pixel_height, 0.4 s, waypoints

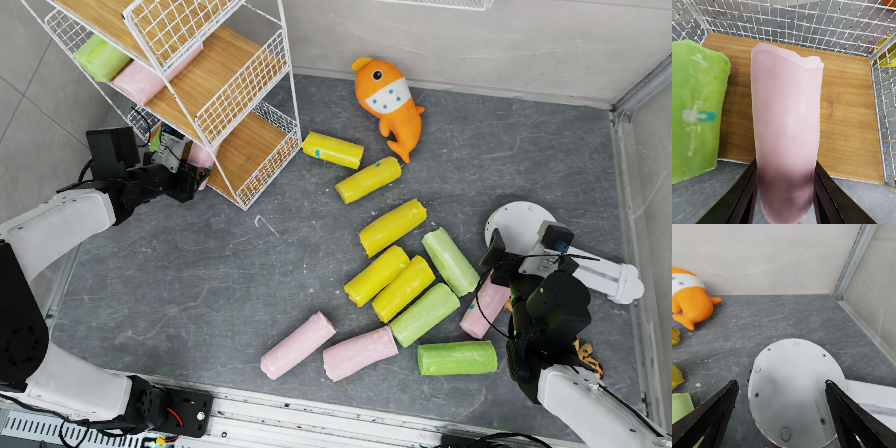R 337 639 181, 22 39 89, 97 -1 -24, 88. L -293 679 348, 32 74 59, 90 -4 -44, 45. Camera 723, 0 95 32, 100 0 0

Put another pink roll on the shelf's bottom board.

R522241084 L201159038506499502513
